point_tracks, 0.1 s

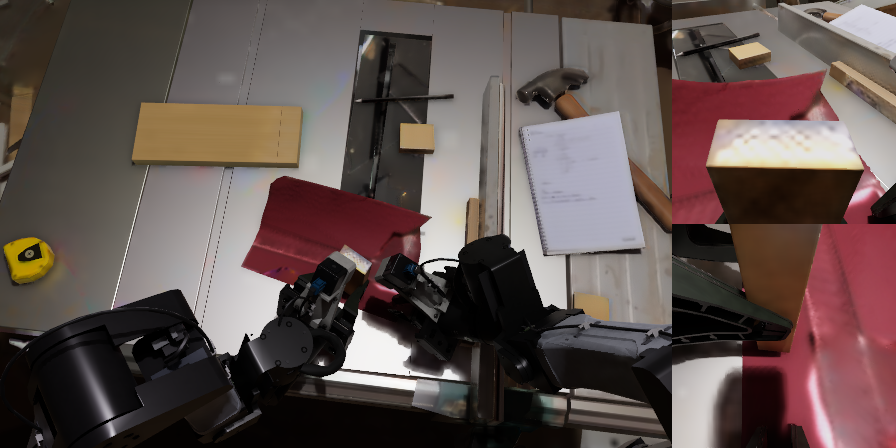R 84 109 863, -67 -2 75, 43 -82 37, 13. L 18 72 849, 56 -60 57, 81 53 -24, 41. Camera 849, 0 -40 -92
0: (473.2, 317.1, 0.773)
1: (394.1, 316.6, 0.856)
2: (404.1, 295.0, 0.869)
10: (295.0, 344.0, 0.780)
11: (368.7, 292.1, 0.841)
12: (330.4, 266.5, 0.856)

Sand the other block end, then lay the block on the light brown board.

0: (478.9, 328.8, 0.782)
1: (404.4, 330.7, 0.870)
2: (414.1, 310.1, 0.883)
10: (257.5, 334.0, 0.802)
11: (324.7, 284.3, 0.875)
12: (294.0, 263.5, 0.884)
